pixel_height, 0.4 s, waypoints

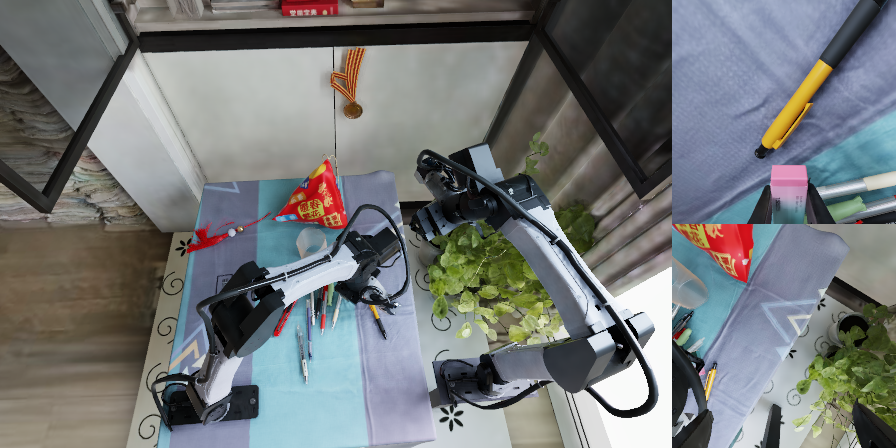R 195 690 426, -30 87 40, 82 2 57, 92. L 42 891 329, 5 100 5, -61 6 -79, 21. Camera 933, -1 86 51, 100 1 0

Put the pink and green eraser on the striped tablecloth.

R420222223498499496500 L309276086502468496479
